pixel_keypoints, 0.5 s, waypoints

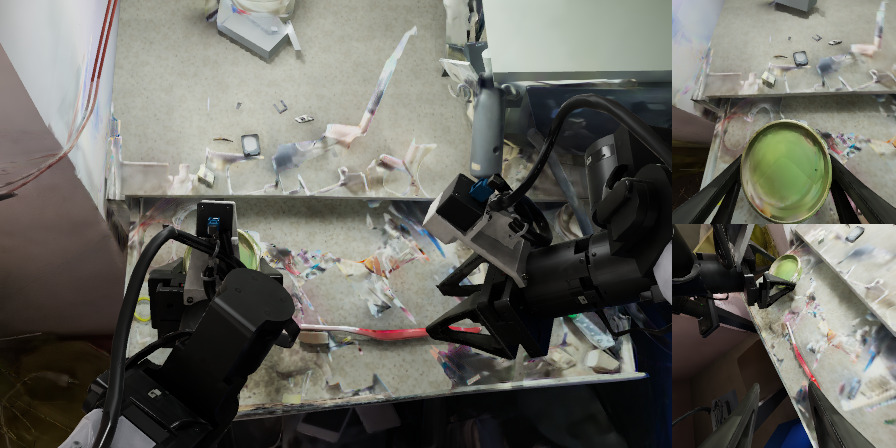R 99 75 607, -74 27 62, 35 -63 69, 47. L -116 45 684, -6 -48 87, 99 4 9, 75. Camera 718, 9 -34 -93

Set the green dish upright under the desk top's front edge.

R743595502629689540624588501 L375681500432570500341565500
